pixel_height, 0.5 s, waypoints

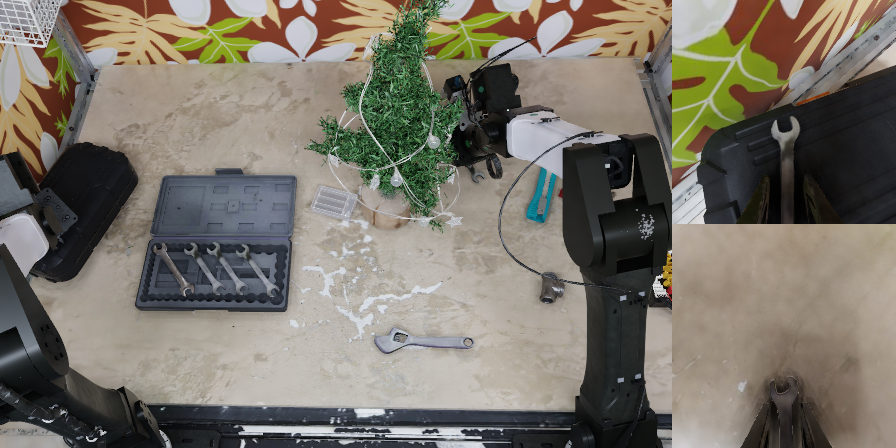R 185 839 653, -20 83 53, 93 -2 38, 21. L -516 771 465, -48 74 47, 69 -2 73, 21. Camera 853, -4 86 51, 100 4 0

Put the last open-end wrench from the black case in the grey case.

R471137043498498499479 L043233068494500496479
